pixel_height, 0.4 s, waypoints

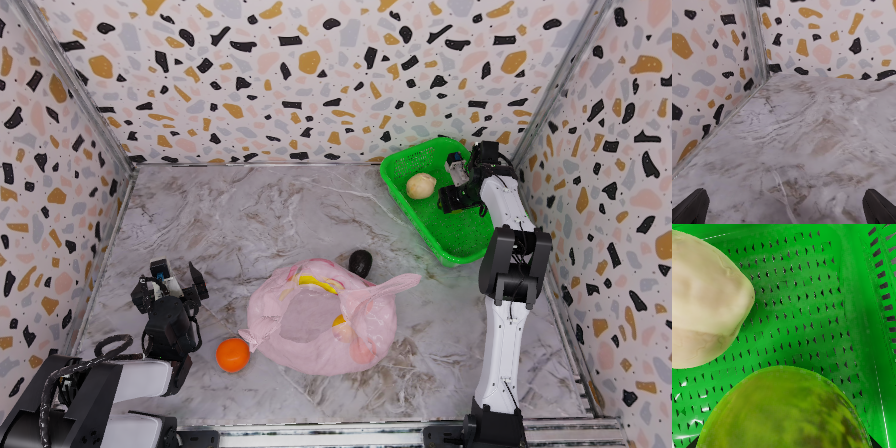R 331 882 672, -13 90 41, 96 1 27, 72. L -356 802 408, -39 18 90, 92 9 38, 94. Camera 924, 1 83 56, 100 -1 0

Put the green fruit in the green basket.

R451197037509498500460 L169274122
